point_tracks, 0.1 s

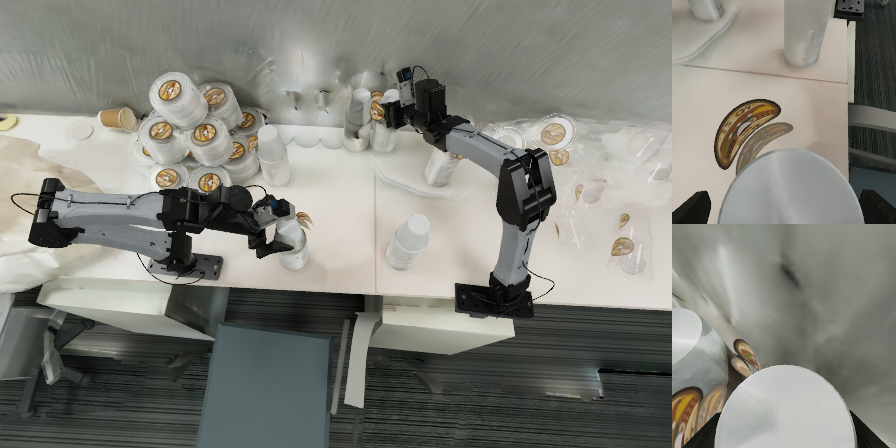R 162 -347 1038, -42 -52 74, 89 -41 22, 67. L -119 16 873, 78 17 60, 12 90 -41, 91. Camera 984, 2 -42 -91
0: (416.6, 116.2, 0.949)
1: (379.2, 108.8, 1.028)
2: (404.8, 98.6, 1.047)
10: (240.9, 221.7, 0.801)
11: (288.7, 251.9, 0.850)
12: (285.8, 210.1, 0.896)

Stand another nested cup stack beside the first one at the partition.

0: (414.8, 117.4, 0.958)
1: (382.1, 108.9, 1.041)
2: (399.7, 101.9, 1.054)
10: (241.3, 221.9, 0.800)
11: (289.4, 252.4, 0.848)
12: (287.0, 210.2, 0.894)
